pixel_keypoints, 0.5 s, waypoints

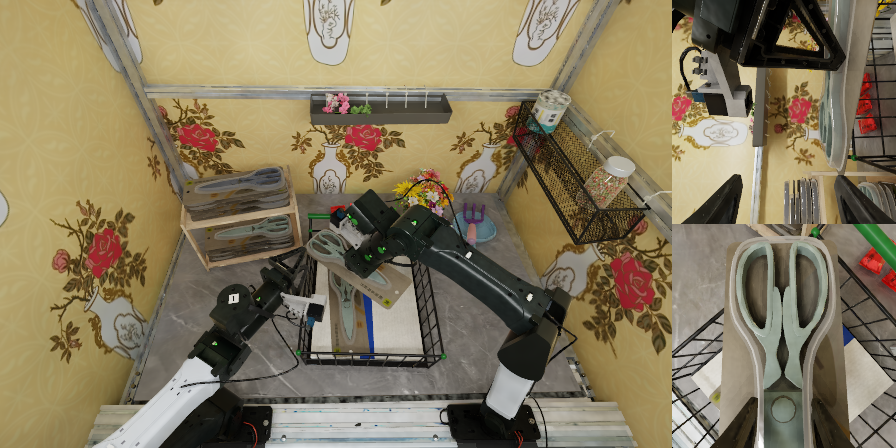R 44 85 753, -33 31 89, 69 -57 45, 38. L -74 83 714, 59 -63 51, 0 63 78, 68. Camera 884, 0 -64 -77

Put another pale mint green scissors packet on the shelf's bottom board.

R541526477512548489517540467 L444621530484582525483548521
